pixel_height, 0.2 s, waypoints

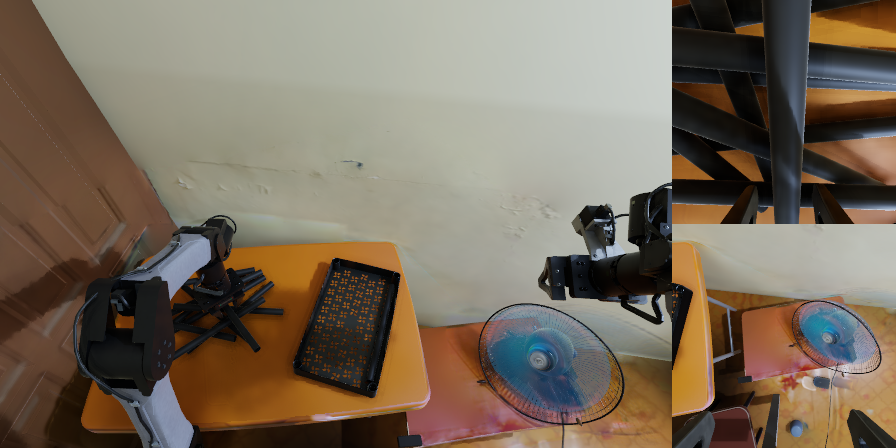R 410 510 342, 4 87 49, 100 -1 -6, 92. L -260 754 430, 0 100 -1, 76 1 65, 37. Camera 819, 0 73 69, 100 0 0

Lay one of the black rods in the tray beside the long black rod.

R572283310 L227308065500500500496
